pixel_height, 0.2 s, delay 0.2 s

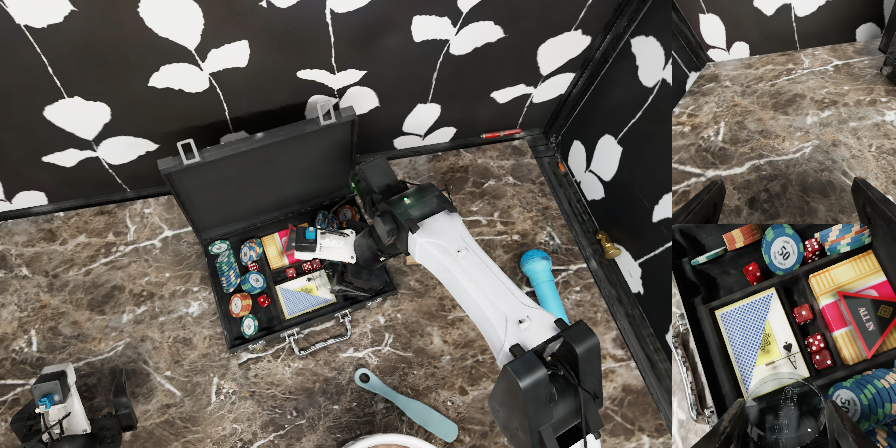R 3 711 293, -51 86 -4, 3 7 100, 58. L -360 689 110, -26 41 87, 96 15 22, 92. Camera 766, 0 88 48, 100 0 0

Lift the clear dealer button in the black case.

R317281065513503481489 L085385078
